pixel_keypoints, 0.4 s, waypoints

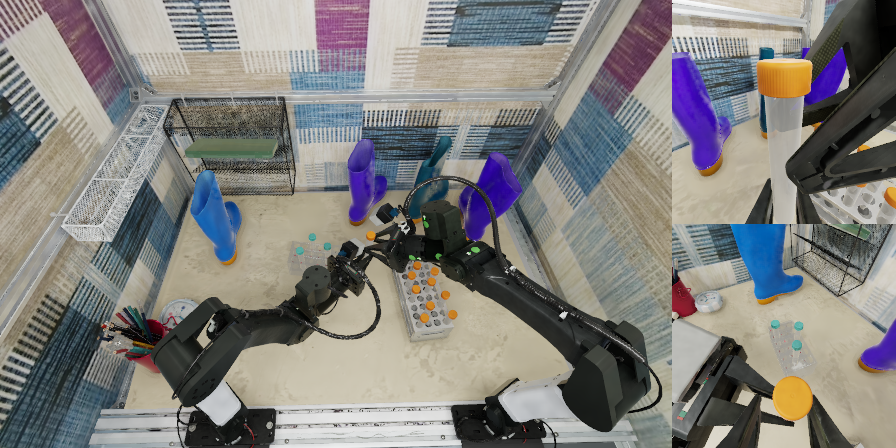R 86 48 774, -78 -3 63, 47 -68 55, 34. L 76 77 817, 69 -55 47, 72 54 -43, 14. Camera 889, -1 -62 -78

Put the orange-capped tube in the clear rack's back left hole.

R584547528529545508540517511 L497593500535551502526542498
